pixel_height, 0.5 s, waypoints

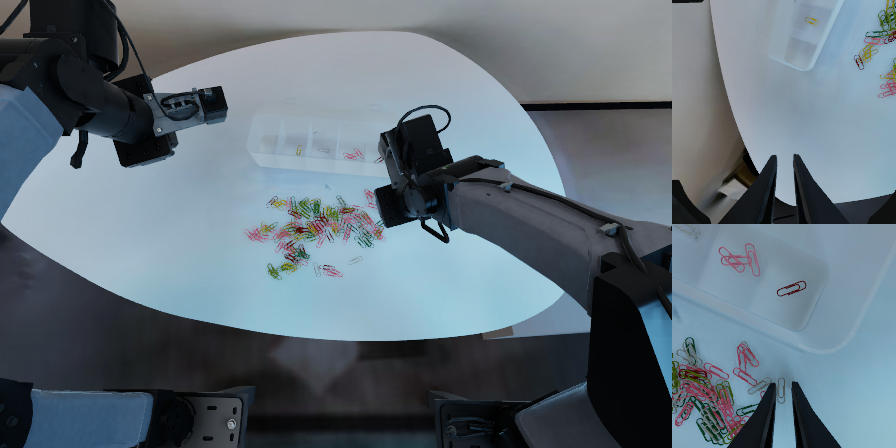R 103 598 266, -11 93 35, 95 -1 32, 18. L -253 445 311, 0 91 42, 27 40 -88, 19. Camera 612, -1 94 35, 100 1 0

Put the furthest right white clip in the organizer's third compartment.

R396202017501499500482 L168134167500500500501
